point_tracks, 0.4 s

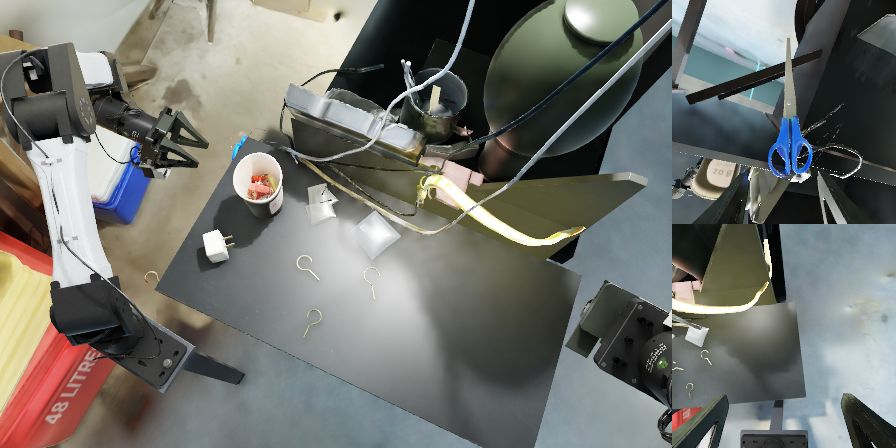R 291 107 482, 22 -7 97, 87 47 -16, 92. L -265 -136 953, 89 39 24, 14 -74 66, 55. Camera 807, 0 -35 -93
0: (696.9, 380.8, 0.366)
1: (581.8, 305.8, 0.492)
2: (693.6, 364.6, 0.473)
10: (135.8, 125.3, 0.924)
11: (203.8, 140.5, 0.977)
12: (191.1, 165.7, 0.928)

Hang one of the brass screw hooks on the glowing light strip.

0: (697.0, 380.9, 0.365)
1: (581.9, 305.7, 0.491)
2: (693.8, 364.6, 0.473)
10: (131.9, 121.3, 0.914)
11: (200.8, 136.3, 0.970)
12: (188.2, 162.1, 0.921)
